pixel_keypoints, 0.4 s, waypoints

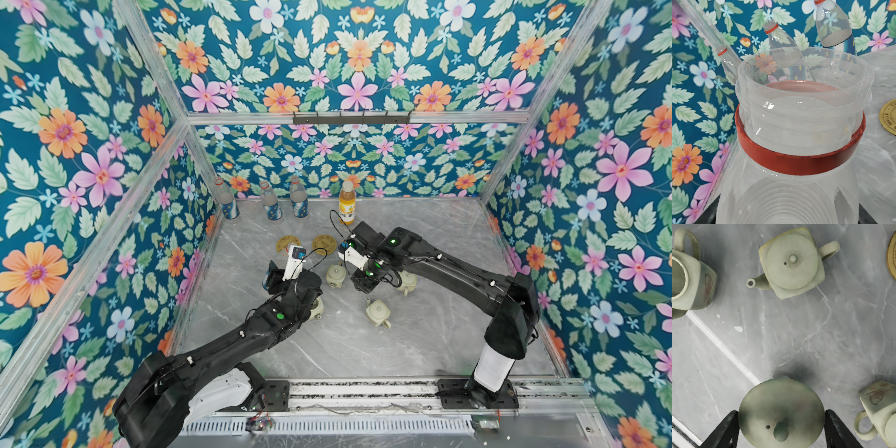R 80 165 795, -19 48 86, 65 -59 47, 52. L -155 118 794, -36 -52 77, 86 13 49, 61. Camera 888, -1 -63 -78

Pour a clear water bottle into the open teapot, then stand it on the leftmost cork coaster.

R541563500521596503534574497 L455663470457617478439604482
